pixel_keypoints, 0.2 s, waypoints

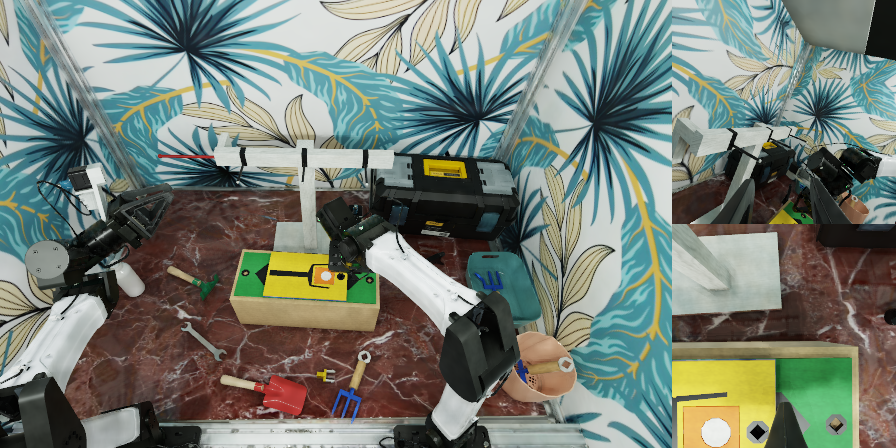R 36 88 848, 1 23 97, 100 6 -2, 0. L -301 -53 637, 78 -62 13, 45 40 -80, 43. Camera 896, 2 -62 -78

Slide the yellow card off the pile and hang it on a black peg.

R517551515511561513520561513 L273519501332466497329447504
